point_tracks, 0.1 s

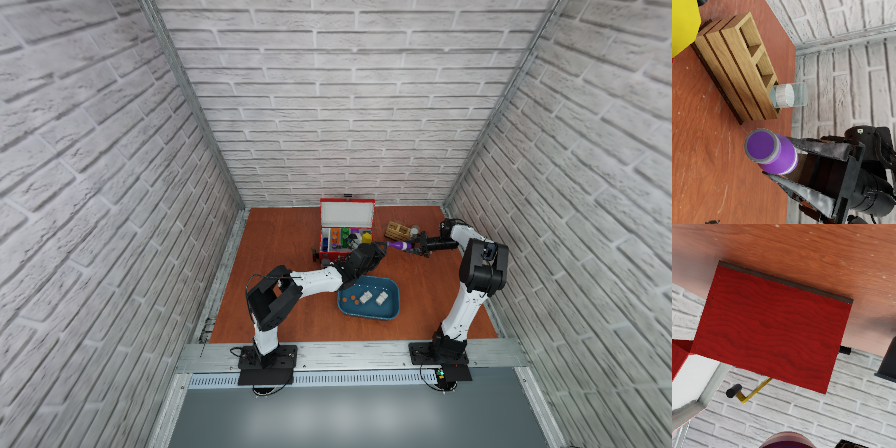R 305 97 938, -88 14 45, -5 92 -39, 36. L 176 99 854, 63 -32 71, 41 -64 -65, 52. Camera 906, 0 -63 -77
0: (436.0, 243.4, 0.884)
1: (405.5, 240.1, 0.949)
2: (406.5, 252.4, 0.927)
10: (364.2, 262.4, 0.769)
11: (385.4, 243.7, 0.831)
12: (375.6, 253.9, 0.878)

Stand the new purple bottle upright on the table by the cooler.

0: (436.2, 244.4, 0.877)
1: (405.3, 244.4, 0.927)
2: (405.7, 248.8, 0.918)
10: (366.5, 260.8, 0.776)
11: (386.6, 241.4, 0.838)
12: (377.4, 252.2, 0.884)
